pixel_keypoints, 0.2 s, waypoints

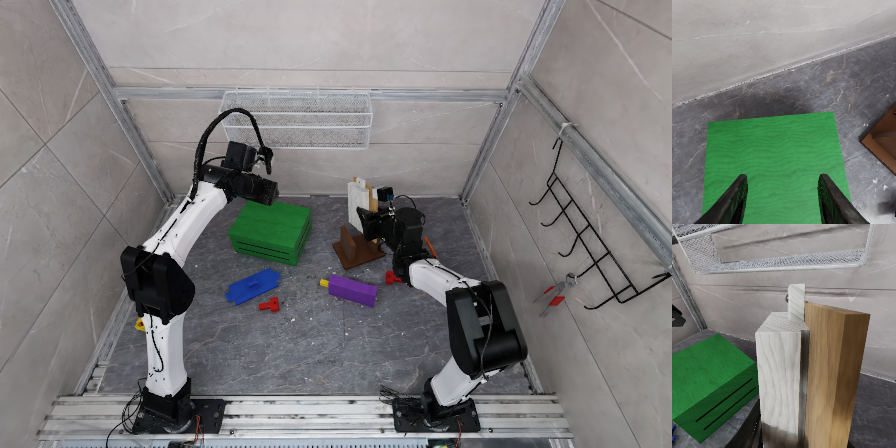R 82 -41 886, -50 -56 66, 86 -30 40, 29. L -201 -94 920, 23 2 97, 93 27 -22, 50. Camera 877, 1 -65 -76

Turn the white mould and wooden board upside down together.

R557508475528468474532470468 L412444500444458499421448501
